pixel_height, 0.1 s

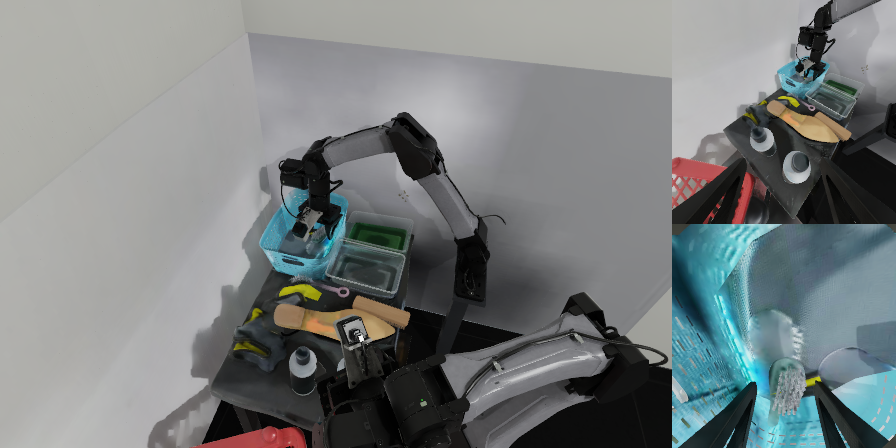R -43 795 803, 0 100 -10, -87 5 50, 62. L 14 594 312, -36 45 82, 91 -1 40, 79. Camera 821, 0 69 73, 100 0 0

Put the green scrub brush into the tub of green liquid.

R320234020500500499501 L344359227500500500501
